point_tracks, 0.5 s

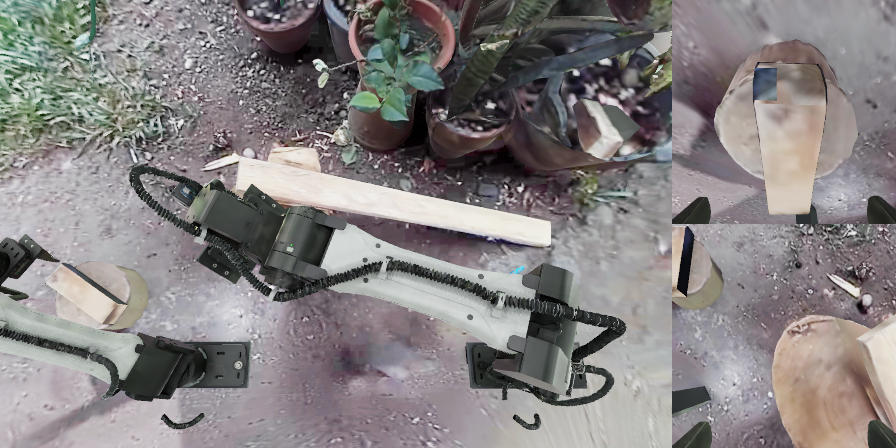R -167 9 576, -53 -9 84, 52 -82 24, 87. L -633 112 762, 13 36 93, 54 -81 24, 87. Camera 972, 0 -28 -96
0: (258.0, 239.3, 0.475)
1: (211.8, 257.7, 0.564)
2: (251.2, 202.9, 0.589)
10: (-21.9, 262.0, 0.650)
11: (55.8, 255.7, 0.774)
12: (18.7, 298.2, 0.749)

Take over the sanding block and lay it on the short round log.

0: (258.0, 239.3, 0.475)
1: (211.7, 257.9, 0.564)
2: (251.4, 202.7, 0.589)
10: (-24.6, 261.7, 0.641)
11: (54.9, 255.4, 0.765)
12: (16.8, 299.0, 0.739)
